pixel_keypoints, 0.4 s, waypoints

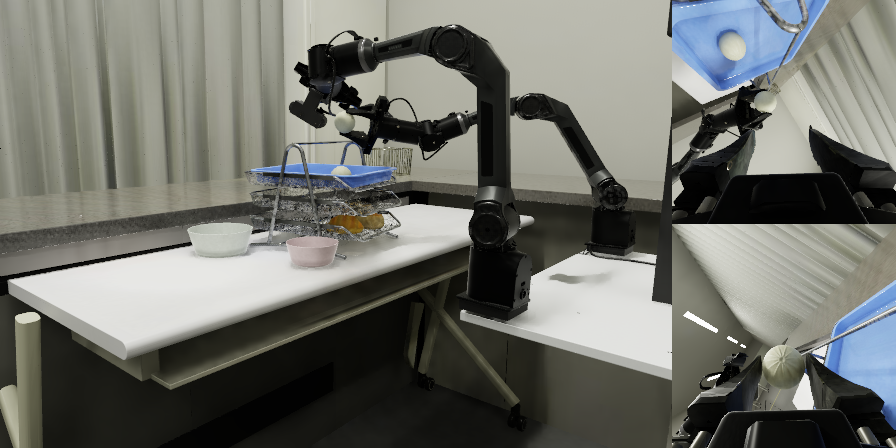R 28 -254 1326, -97 -12 -23, -24 76 60, 51. L -13 -287 1192, 6 2 100, -85 -52 6, 71. Camera 301, 0 -98 -18

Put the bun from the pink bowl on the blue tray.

R565349489517356522523378529 L489279469467285468505321476
